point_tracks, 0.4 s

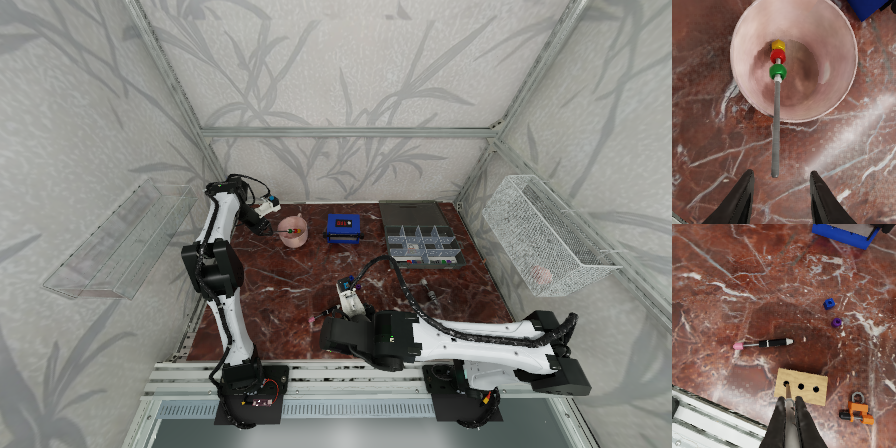R 32 241 585, -22 4 97, 93 -28 22, 6. L -267 26 831, 32 45 83, 72 45 -53, 39. Camera 798, -1 -63 -77
0: (362.6, 332.0, 0.468)
1: (343.3, 313.7, 0.582)
2: (351.9, 310.2, 0.588)
10: (247.0, 215.6, 0.732)
11: (271.8, 234.2, 0.816)
12: (263.5, 227.1, 0.847)

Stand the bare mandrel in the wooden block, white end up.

0: (361.8, 332.0, 0.467)
1: (343.3, 313.7, 0.582)
2: (350.0, 310.9, 0.586)
10: (246.7, 215.0, 0.731)
11: (271.6, 233.2, 0.817)
12: (263.1, 225.9, 0.848)
